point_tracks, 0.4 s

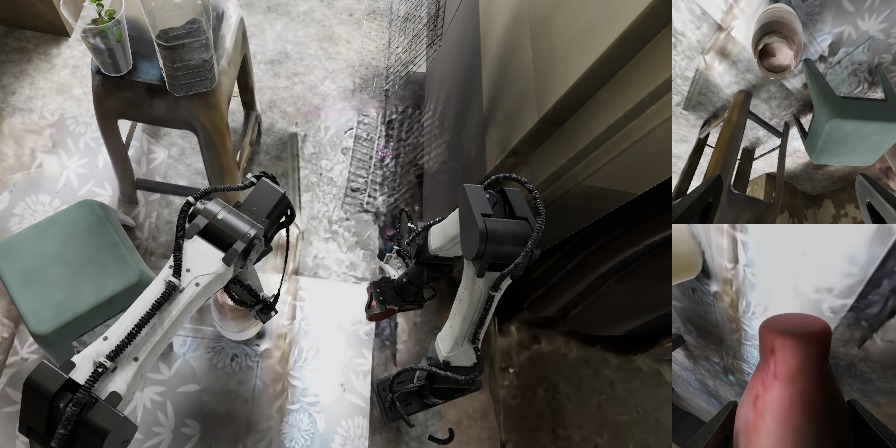R 106 194 1085, -47 59 66, 84 7 54, 74. L -192 67 787, -32 19 93, -73 57 -37, 94. Camera 1244, 16 -37 -91
0: (412.5, 282.1, 1.006)
1: (365.8, 309.2, 1.059)
2: (397.9, 308.2, 1.110)
10: (228.9, 254.9, 0.675)
11: (191.8, 285.3, 0.765)
12: (248.1, 243.8, 0.808)

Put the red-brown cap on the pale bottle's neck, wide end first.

0: (402.5, 276.4, 0.971)
1: (350.1, 301.8, 1.009)
2: (371.5, 292.5, 1.074)
10: (228.9, 254.8, 0.675)
11: (191.8, 285.3, 0.766)
12: (248.1, 243.8, 0.808)
